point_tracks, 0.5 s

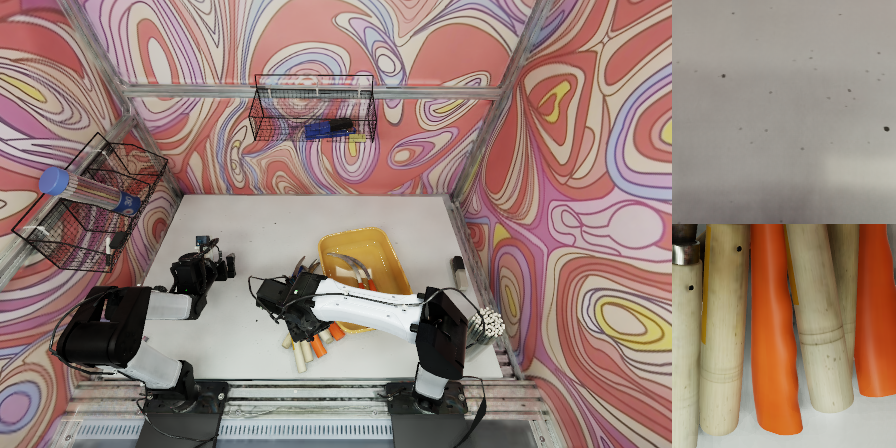R -62 261 749, 1 50 86, 89 -39 22, 30. L -381 108 947, -4 -40 92, 100 -3 3, 93. Camera 883, 0 -64 -77
0: (307.5, 315.6, 0.645)
1: (302.9, 331.2, 0.743)
2: (320.7, 322.0, 0.754)
10: (203.9, 278.6, 0.837)
11: (235.5, 256.9, 0.949)
12: (200.0, 258.0, 0.946)

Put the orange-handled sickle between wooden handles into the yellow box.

0: (314.0, 340.5, 0.664)
1: (309.0, 350.9, 0.764)
2: (325.7, 341.7, 0.775)
